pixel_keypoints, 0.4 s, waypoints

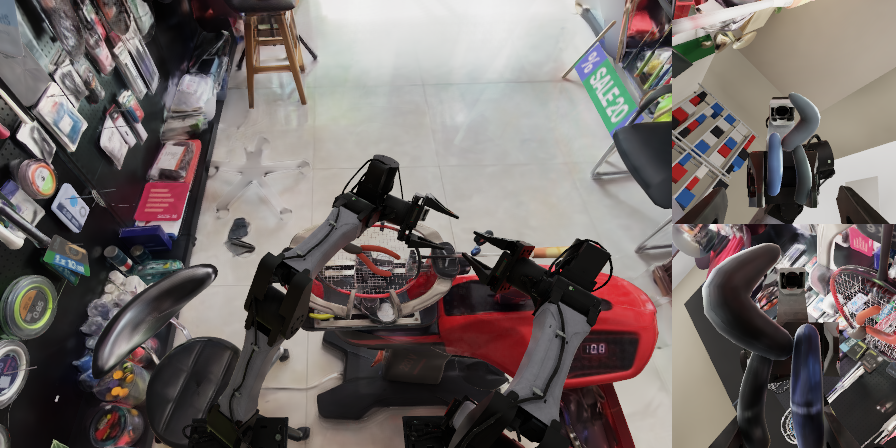R 272 44 781, -63 -47 62, -38 88 27, 46. L 231 14 843, 92 38 -13, 34 -90 -26, 69. Camera 1902, -2 -55 -83

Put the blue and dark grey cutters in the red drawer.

R714620491661559514655572496 L525464466588464476570525484
